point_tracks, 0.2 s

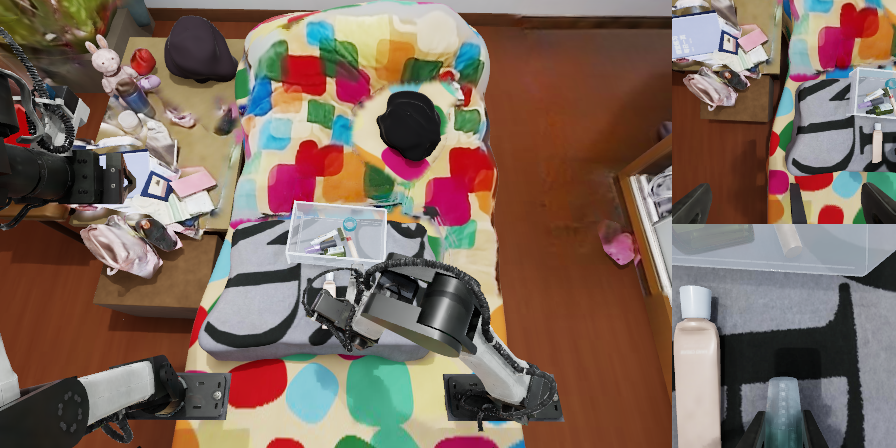R 46 200 932, 3 -5 100, 100 2 -2, 22. L -352 -61 556, 0 -3 100, 100 0 0, 94. Camera 964, 1 -45 -89
0: (356.2, 319.6, 0.812)
1: (346.3, 304.9, 0.932)
2: (363.3, 305.3, 0.931)
10: (31.3, 173.9, 0.436)
11: (135.7, 182.4, 0.556)
12: (58.2, 182.5, 0.556)

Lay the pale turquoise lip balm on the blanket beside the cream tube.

0: (354.7, 322.7, 0.821)
1: (345.2, 308.7, 0.941)
2: (360.3, 309.2, 0.941)
10: (31.4, 173.9, 0.436)
11: (135.8, 182.4, 0.556)
12: (58.3, 182.5, 0.556)
